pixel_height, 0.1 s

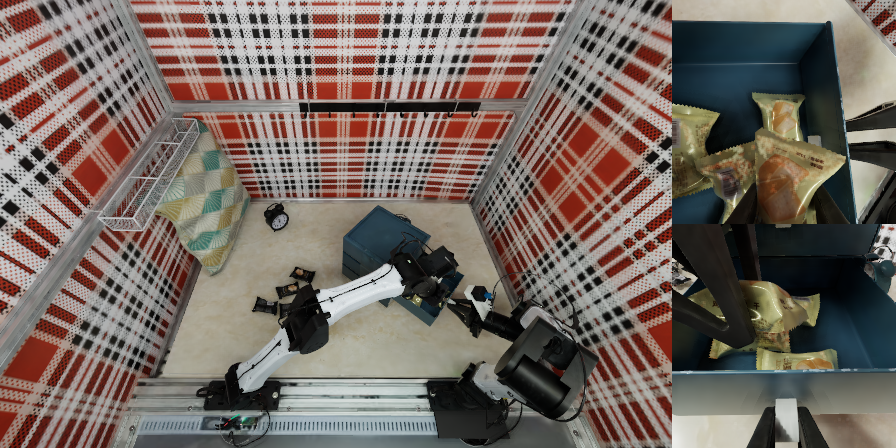R 350 784 338, -70 37 61, 66 1 75, 13. L 282 746 359, 50 84 20, 65 -21 -73, 31. Camera 895, 0 77 64, 100 0 0

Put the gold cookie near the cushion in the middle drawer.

R454305112500500500487 L430295122498501504498
